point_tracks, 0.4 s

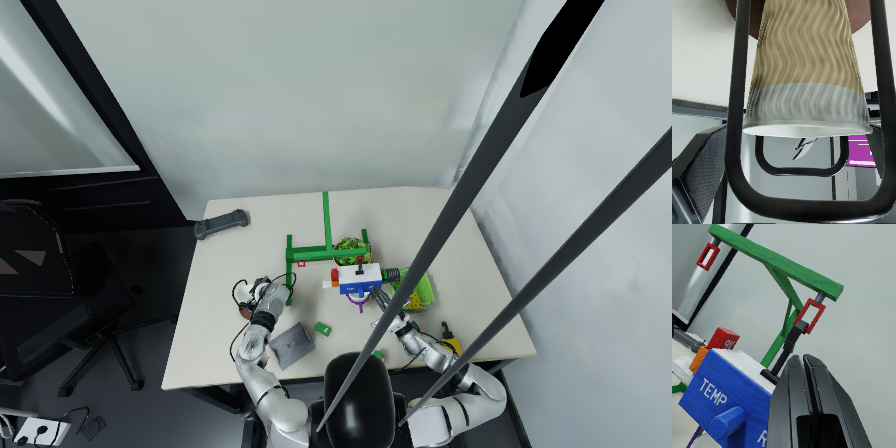R 106 177 820, -57 -80 18, 77 -60 -23, 0. L -285 230 1005, -68 14 72, -43 72 -55, 81. Camera 1023, -1 -62 -78
0: (402.9, 328.6, 0.799)
1: (372.5, 292.1, 0.823)
2: (378.5, 288.0, 0.818)
10: (268.4, 295.1, 0.919)
11: (240.0, 307.4, 0.977)
12: (258.1, 281.4, 1.033)

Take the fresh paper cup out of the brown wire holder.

10: (267.6, 296.3, 0.921)
11: (239.1, 308.4, 0.980)
12: (257.6, 282.5, 1.036)
